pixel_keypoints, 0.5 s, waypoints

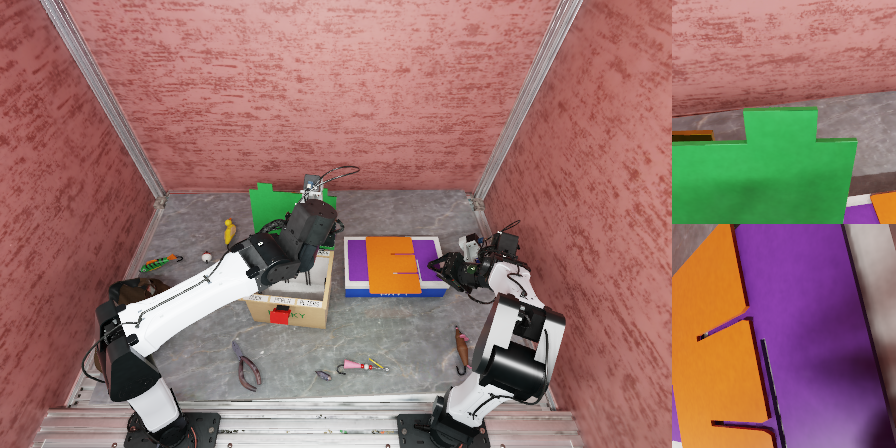R 273 125 909, -55 2 83, 68 59 44, 39. L -42 -27 751, 13 -46 88, 99 12 -8, 11. Camera 892, 1 -63 -77

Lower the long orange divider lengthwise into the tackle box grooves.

R639632502593591464595616481 L471522500486484500476481500
